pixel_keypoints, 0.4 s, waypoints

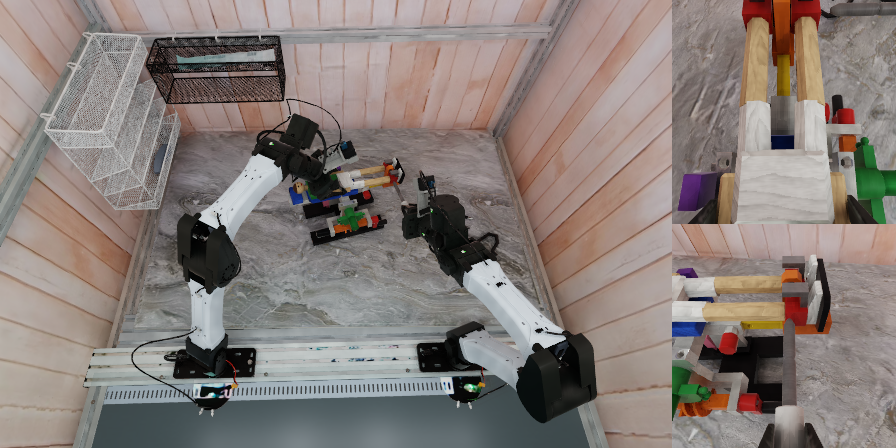R 180 -40 908, -31 -45 83, 95 -19 25, 16. L 6 -111 943, 64 18 75, 29 84 -45, 66. Camera 966, -1 -49 -87

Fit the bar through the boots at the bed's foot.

R598508495569474497575473492 L470415500505446510501426490
